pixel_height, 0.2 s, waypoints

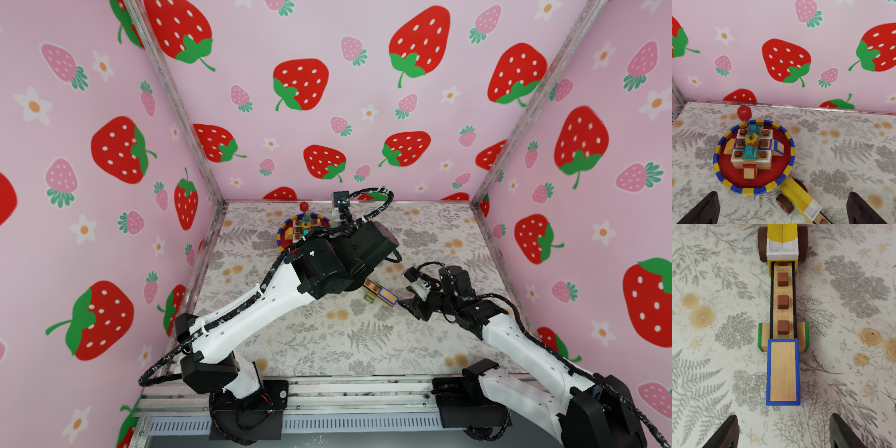R 224 783 357, -59 67 45, 61 0 79, 53. L 11 492 397, -9 39 92, 99 0 10, 75. Camera 904, 1 78 63, 100 -2 0

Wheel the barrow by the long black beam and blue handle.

R406296126500499500501 L337225412500500500501
